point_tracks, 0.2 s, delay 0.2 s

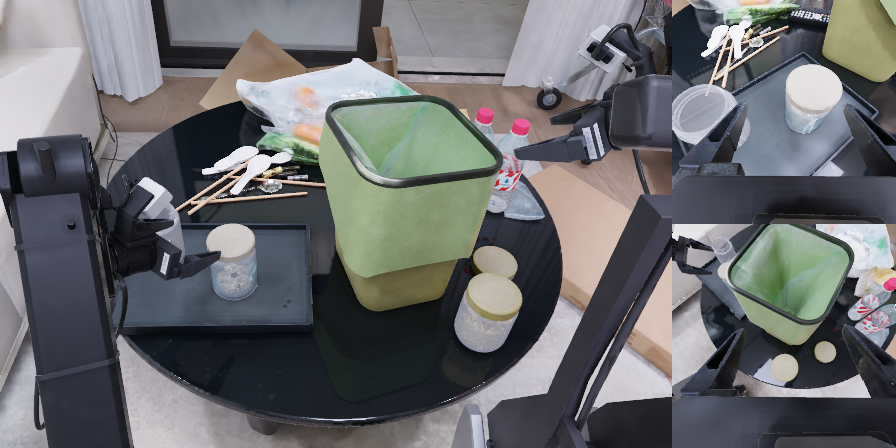R 253 -109 643, -65 2 76, 66 -48 58, 100. L -224 23 799, 51 -17 84, 80 44 -40, 100. Camera 719, 6 -73 -68
0: (653.6, 117.2, 0.551)
1: (521.9, 154.5, 0.608)
2: (564.6, 116.5, 0.677)
10: (120.1, 256.8, 0.698)
11: (216.3, 258.0, 0.775)
12: (161.2, 221.8, 0.823)

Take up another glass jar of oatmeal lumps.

0: (653.6, 117.1, 0.551)
1: (521.6, 154.7, 0.608)
2: (564.8, 116.3, 0.678)
10: (132.6, 261.1, 0.693)
11: (228.5, 262.2, 0.770)
12: (172.1, 225.3, 0.819)
